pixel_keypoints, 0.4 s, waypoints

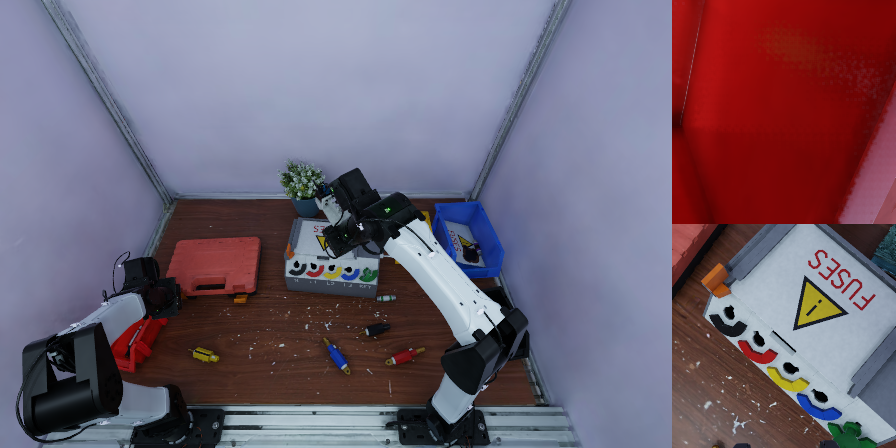R 3 34 736, -32 19 93, 81 -45 37, 32. L -457 207 914, -9 16 98, -16 -98 15, 17. Camera 877, -1 -64 -77

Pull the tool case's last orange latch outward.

R521509500491531498511513502 L323623491341611493343635487
